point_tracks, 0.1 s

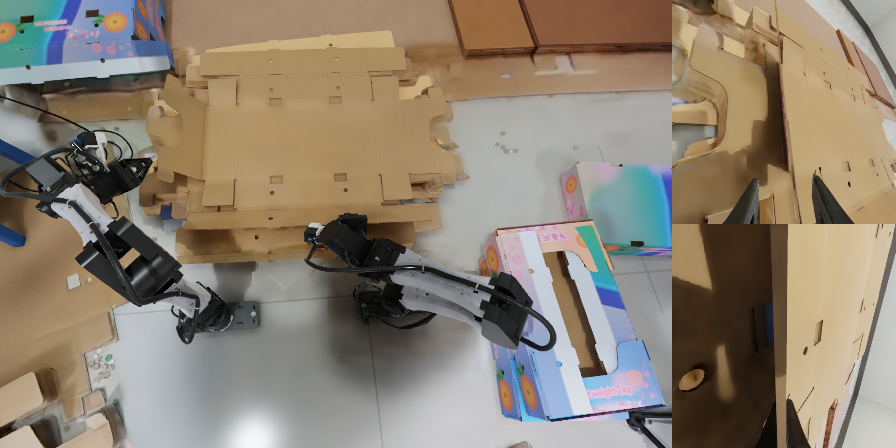R 31 -17 965, -12 -53 84, 0 -85 -53, 3. L -462 -142 905, 40 -57 72, 80 -16 -58, 36. Camera 1017, 3 -36 -93
0: (355.8, 244.4, 0.864)
1: (347.9, 221.2, 0.971)
2: (348.1, 213.5, 0.959)
10: (99.8, 189.8, 0.819)
11: (148.6, 161.7, 0.889)
12: (136.8, 167.5, 0.921)

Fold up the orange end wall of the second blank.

0: (355.5, 244.7, 0.864)
1: (346.9, 221.0, 0.970)
2: (347.0, 214.3, 0.959)
10: (117.0, 186.1, 0.841)
11: (162.9, 160.1, 0.917)
12: (151.2, 167.7, 0.948)
